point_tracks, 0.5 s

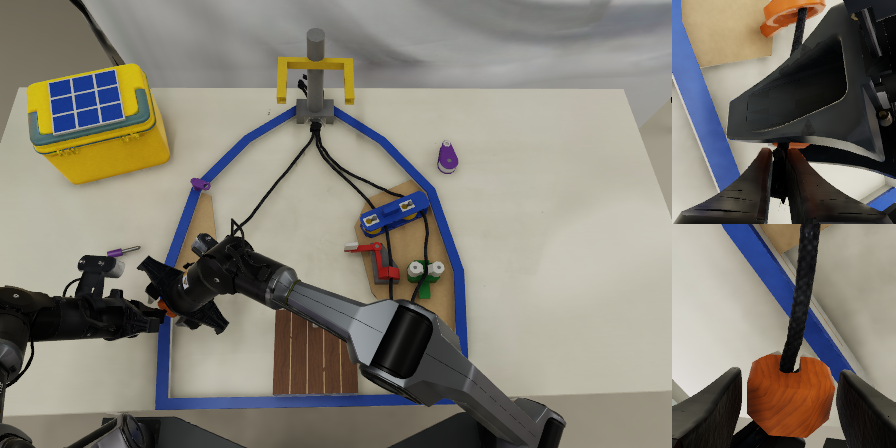R -279 140 771, -61 40 69, 69 69 21, 50. L -294 149 746, 47 16 87, 88 3 -48, 7. Camera 857, 5 -42 -90
0: (198.0, 285.7, 0.688)
1: (152.6, 293.8, 0.763)
2: (184.9, 321.2, 0.778)
10: (83.9, 317.3, 0.642)
11: (159.9, 317.1, 0.740)
12: (148.5, 315.0, 0.753)

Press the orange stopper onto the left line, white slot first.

0: (205.2, 279.0, 0.671)
1: (157.9, 287.9, 0.746)
2: (191.1, 316.2, 0.761)
10: (86.2, 316.1, 0.644)
11: (160.1, 317.0, 0.743)
12: (151.6, 315.4, 0.752)
